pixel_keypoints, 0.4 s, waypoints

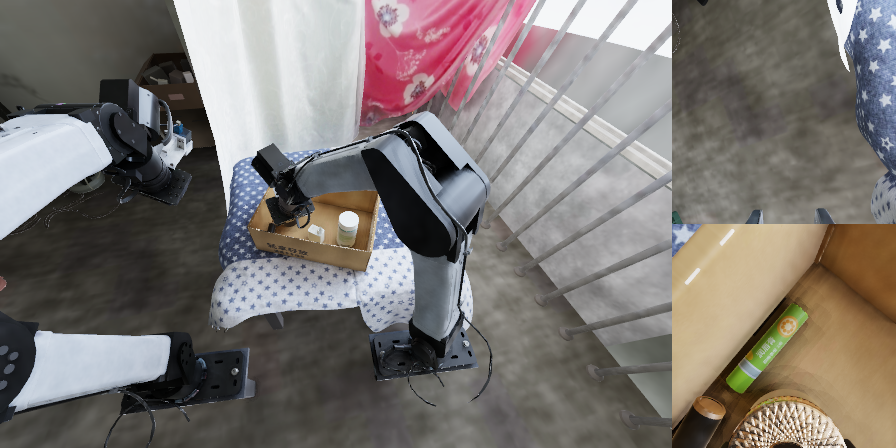R -129 -30 656, -25 18 95, 89 -35 30, 49. L -357 -67 512, -36 18 91, 89 37 28, 27. Camera 580, 4 -59 -80

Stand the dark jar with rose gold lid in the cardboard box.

R455465500442487503462476498 L313420500342459498322447502
